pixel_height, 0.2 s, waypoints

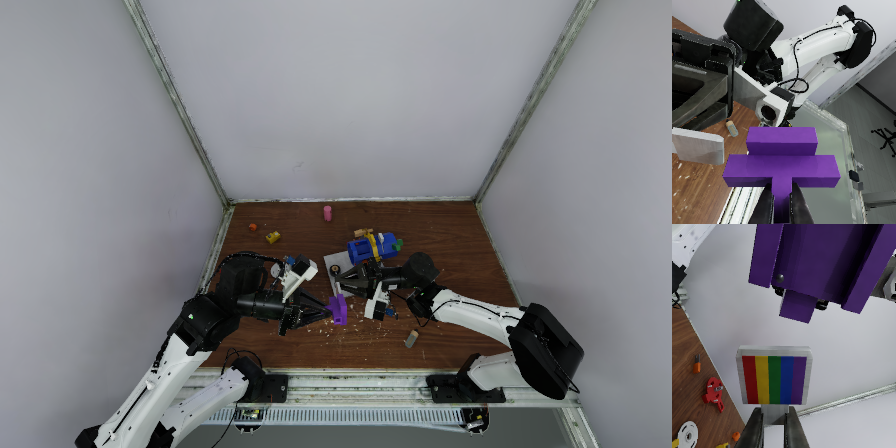R 1 604 315, -99 -11 -13, 7 -95 31, 15. L -35 552 221, 95 33 -1, 17 -52 -84, 12. Camera 910, -1 77 64, 100 2 0

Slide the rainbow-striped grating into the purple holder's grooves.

R341283311500499500485 L324311357500500500488
